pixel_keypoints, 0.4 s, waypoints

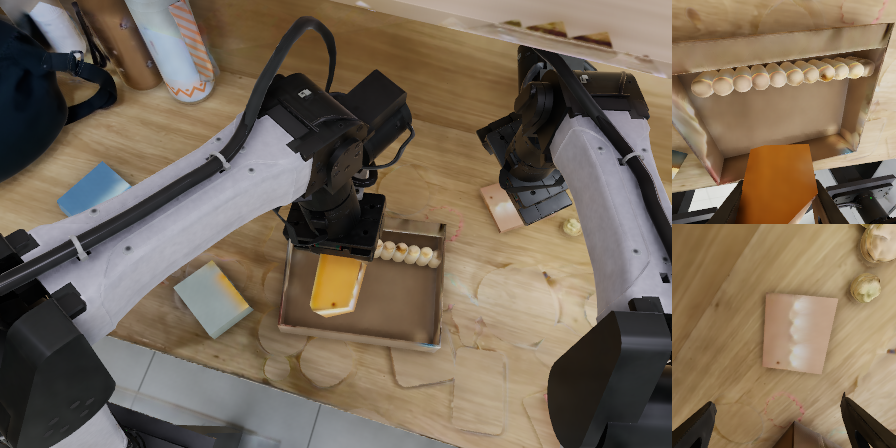R 240 -61 684, 13 19 97, 41 89 -23, 90. L 13 34 608, 19 48 85, 95 12 -27, 43. Camera 704, 0 -38 -93

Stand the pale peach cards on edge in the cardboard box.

R680404565652407554683502544 L495468540509543550493540526
